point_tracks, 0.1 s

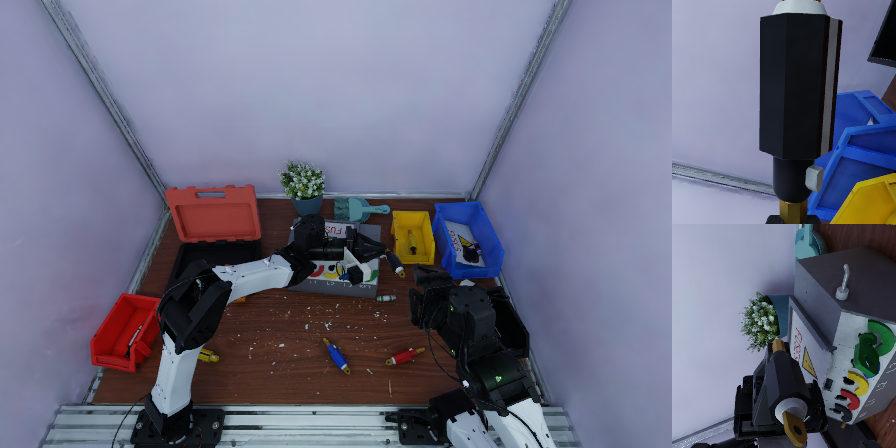R 172 123 687, -24 -44 86, -2 89 45, 65. L 113 63 793, 100 0 4, -2 85 53, 10. Camera 877, -1 -64 -77
0: (446.1, 319.8, 0.583)
1: (418.6, 264.4, 0.668)
2: (413.4, 296.4, 0.706)
10: (333.2, 249.4, 0.788)
11: (380.8, 254.1, 0.801)
12: (381.9, 244.2, 0.785)

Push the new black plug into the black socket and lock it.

0: (440.7, 314.8, 0.597)
1: (413.1, 260.9, 0.680)
2: (407.6, 292.7, 0.719)
10: (334.2, 247.5, 0.796)
11: (381.5, 249.9, 0.807)
12: (382.2, 243.2, 0.797)
